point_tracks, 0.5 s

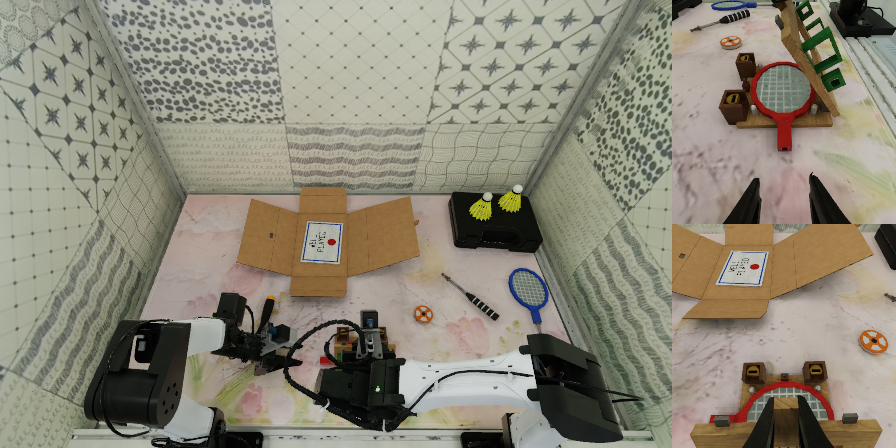R 63 250 767, 0 -29 96, 100 -1 0, 16. L -89 303 825, 90 29 33, 0 76 -65, 34. Camera 882, 0 -64 -77
0: (370.2, 379.5, 0.652)
1: (356.8, 340.2, 0.767)
2: (373.6, 340.2, 0.767)
10: (246.7, 345.8, 0.786)
11: (296.7, 366.7, 0.808)
12: (298.4, 343.3, 0.843)

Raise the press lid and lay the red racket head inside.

0: (369.1, 340.1, 0.692)
1: (355.7, 336.4, 0.808)
2: (370.7, 335.5, 0.809)
10: (246.7, 345.9, 0.786)
11: (296.7, 366.8, 0.808)
12: (298.4, 343.3, 0.843)
